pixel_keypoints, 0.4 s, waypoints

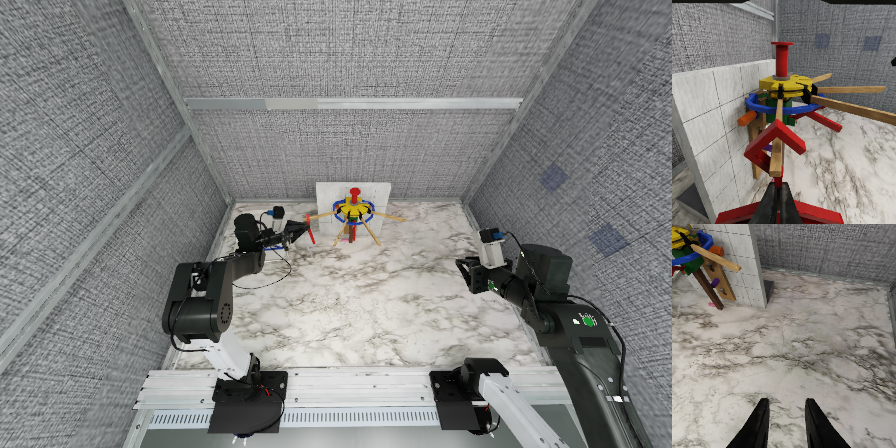R 338 100 595, -20 -24 95, 97 -18 16, 27. L -99 8 744, 93 -28 25, 38 70 -60, 4. Camera 796, 0 -64 -77

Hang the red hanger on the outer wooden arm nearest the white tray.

R669590500620559501634555499 L439520510474506514473501505
